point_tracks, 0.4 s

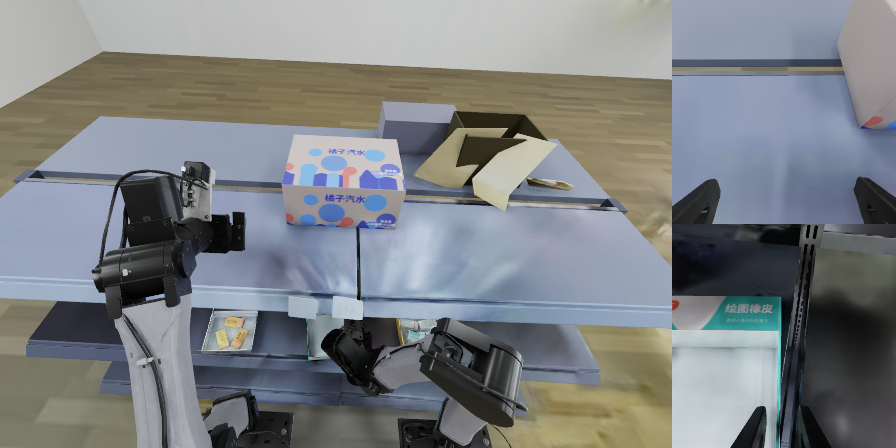R 35 301 836, -9 -17 98, 100 -5 8, 23. L -226 -6 560, 1 -24 97, 100 5 0, 92. Camera 844, 3 -68 -73
0: (354.4, 354.8, 0.719)
1: (340.5, 329.7, 0.835)
2: (355.6, 328.5, 0.838)
10: (186.5, 239.6, 0.444)
11: (247.3, 222.5, 0.560)
12: (188.9, 219.7, 0.560)

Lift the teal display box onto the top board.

0: (354.2, 354.8, 0.719)
1: (340.6, 329.8, 0.835)
2: (354.8, 328.5, 0.838)
10: (186.5, 239.6, 0.444)
11: (247.3, 222.4, 0.560)
12: (188.9, 219.7, 0.560)
